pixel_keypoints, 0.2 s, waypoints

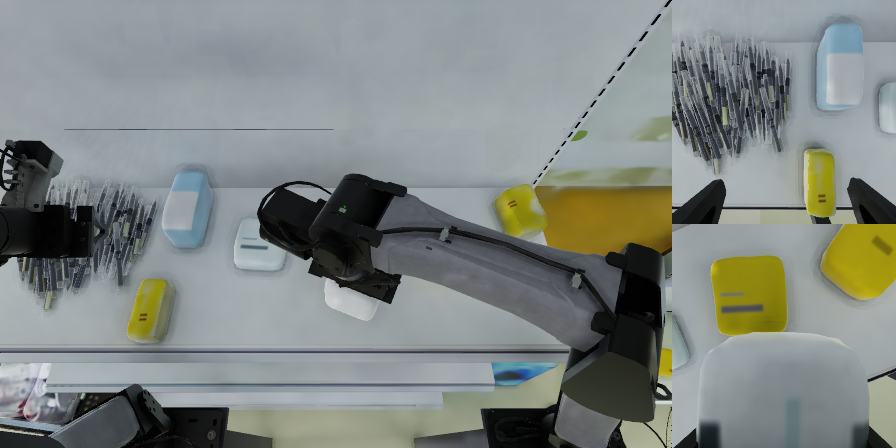R 38 68 609, 15 20 97, 92 32 -21, 76. L -388 10 584, 0 2 100, 100 0 0, 89. Camera 715, 0 -49 -87

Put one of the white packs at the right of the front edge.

R550556494529558487565573508 L168511500275510500198511500
